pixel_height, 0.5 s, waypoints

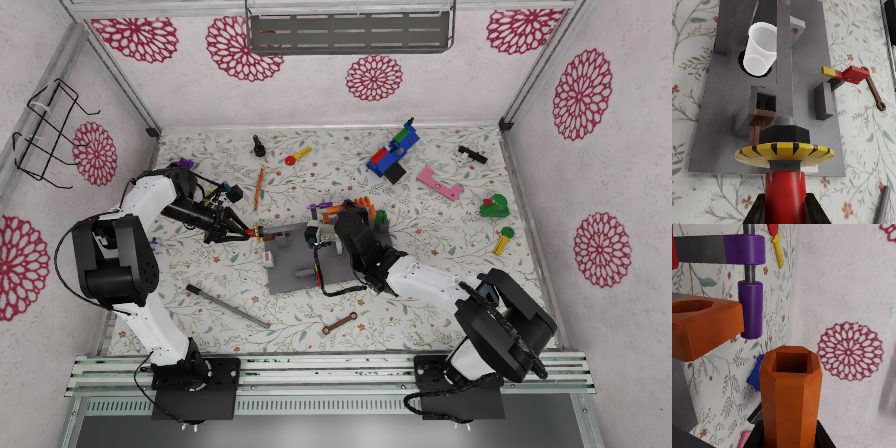R 16 750 409, -19 40 90, -9 -91 39, 20. L -242 791 360, 79 61 -12, 17 -40 -90, 21. Camera 905, -1 90 44, 100 2 0

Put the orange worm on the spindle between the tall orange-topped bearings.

R348210144497501499480 L245233114500500500479
